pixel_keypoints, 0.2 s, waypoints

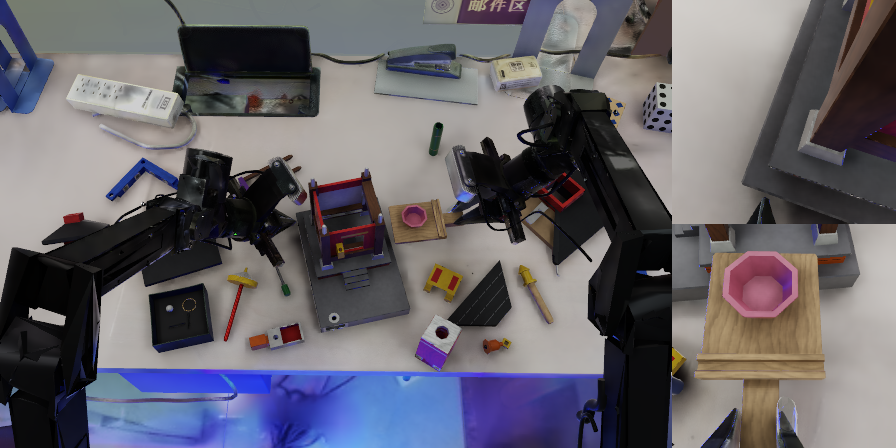R 183 -15 913, -64 46 62, -14 -86 50, 17. L -73 -2 962, 63 4 78, 49 75 -44, 0. Camera 862, -1 -48 -88

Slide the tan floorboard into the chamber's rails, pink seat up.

R691423500625494504621476496 L398490502460502501454488501
